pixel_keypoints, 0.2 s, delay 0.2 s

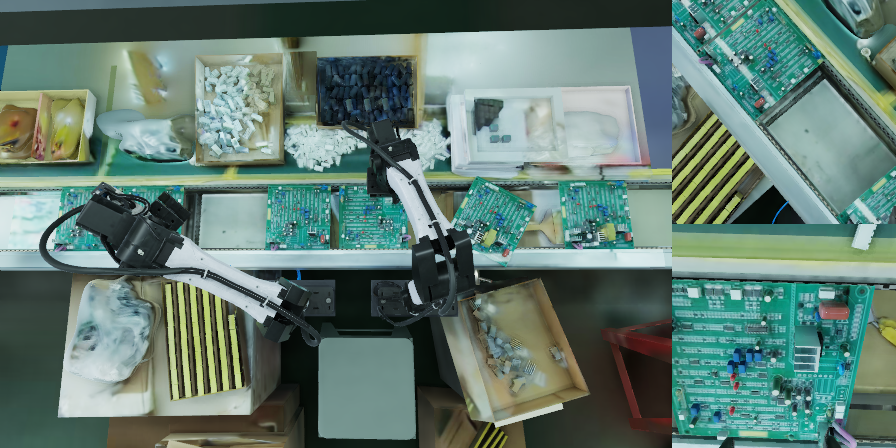R 123 -83 1042, 2 19 98, 100 0 -2, 38. L -365 2 825, -35 -14 93, 65 -75 13, 92. Camera 1234, -5 -19 -98

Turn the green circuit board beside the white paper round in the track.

R558430510542452510568452508 L315516500339471500299533500
